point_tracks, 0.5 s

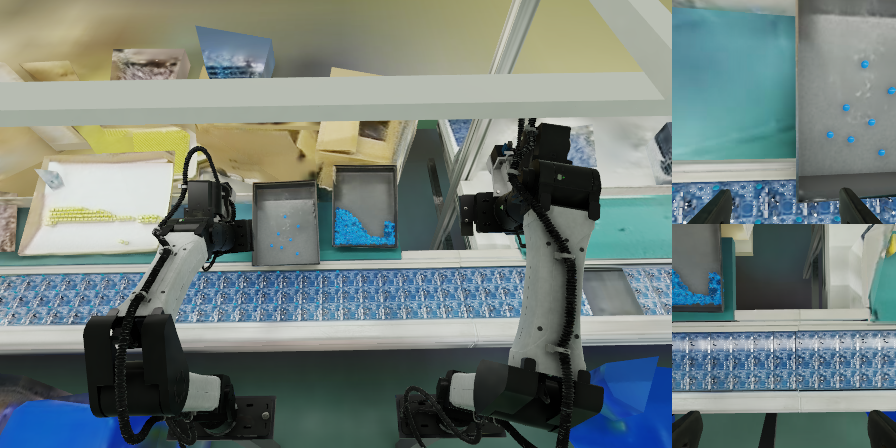R 277 -6 709, 1 15 99, 100 -1 -1, 94. L -223 32 893, 10 6 99, 99 -9 -9, 62. Camera 866, -1 -57 -82
0: (519.1, 208.1, 0.591)
1: (457.7, 221.2, 0.710)
2: (521.3, 220.6, 0.709)
10: (216.7, 236.7, 0.774)
11: (255.2, 236.5, 0.889)
12: (220.4, 239.6, 0.897)

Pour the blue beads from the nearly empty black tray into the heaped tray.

10: (228.0, 239.6, 0.821)
11: (261.8, 232.8, 0.936)
12: (233.1, 236.4, 0.945)
